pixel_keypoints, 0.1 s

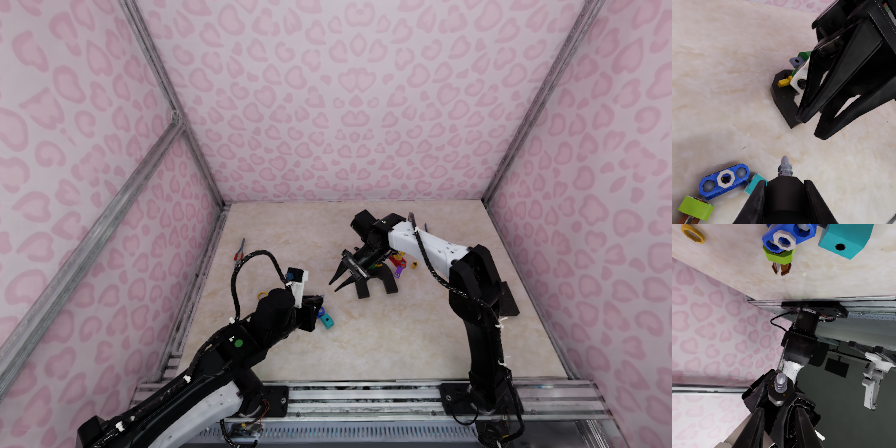R -1 168 775, -74 67 1, 65 72 -24, 21. L -54 205 747, 53 -17 83, 85 4 -53, 25. Camera 872, -1 -66 -75

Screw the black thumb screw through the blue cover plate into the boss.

R531546500496582497503596499 L449645500483616509477613491
